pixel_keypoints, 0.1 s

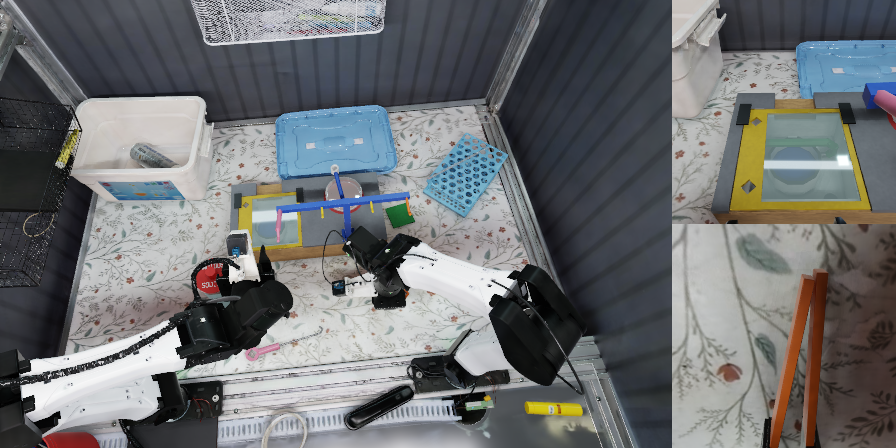R 111 157 908, 4 38 92, -6 -92 39, 26. L -164 56 777, -8 -67 74, 100 -9 3, 40. Camera 923, -2 -46 -89

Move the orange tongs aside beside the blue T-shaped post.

R536579503533616500530593498 L411618500433541500399545500
